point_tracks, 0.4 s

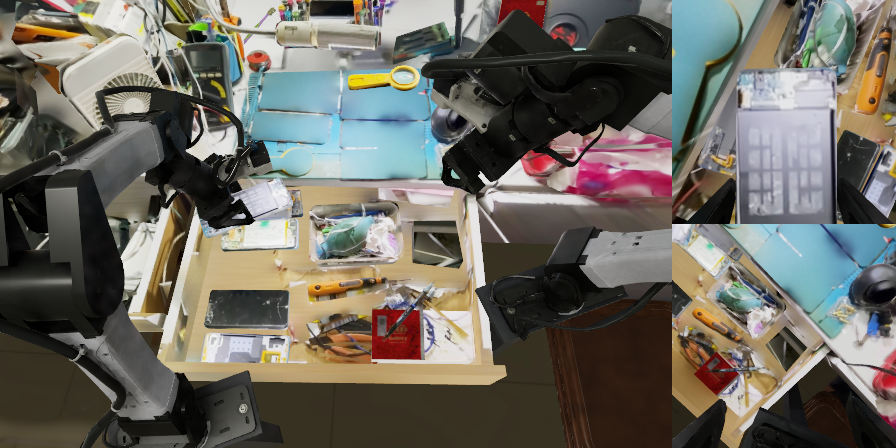R 186 -90 614, -22 16 96, 73 -63 27, 85. L -169 -36 782, 45 31 83, 39 77 -50, 70. Camera 714, -6 -46 -89
0: (522.7, 127.3, 0.499)
1: (444.3, 182.1, 0.600)
2: (492.8, 137.7, 0.629)
10: (192.5, 176.8, 0.682)
11: (248.6, 223.4, 0.759)
12: (234.5, 185.6, 0.804)

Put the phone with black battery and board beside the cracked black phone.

0: (522.9, 127.5, 0.499)
1: (444.5, 182.1, 0.600)
2: (492.7, 137.9, 0.629)
10: (195.2, 222.6, 0.721)
11: (241.8, 269.7, 0.793)
12: (246.5, 228.9, 0.832)
